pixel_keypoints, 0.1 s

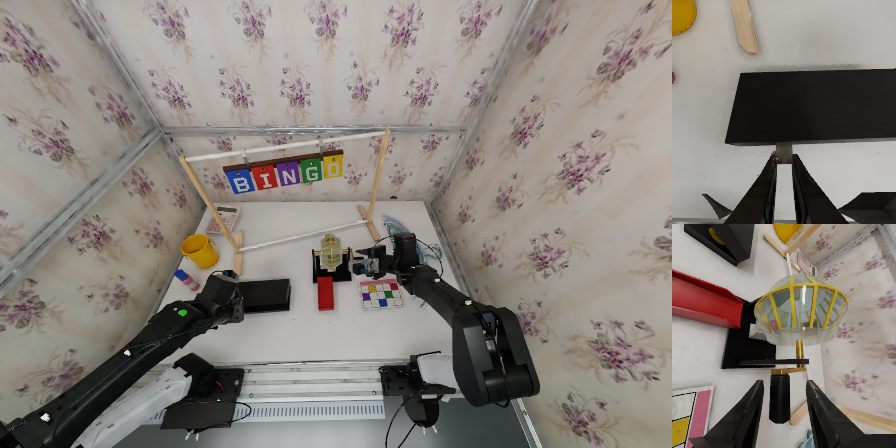R 80 118 756, -72 -5 69, -5 -99 -12, 44. L -319 266 697, -4 23 97, 100 -4 4, 16. Camera 791, 1 -64 -77

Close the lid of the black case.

R553560500523566501523535499 L385643513407627513399628514
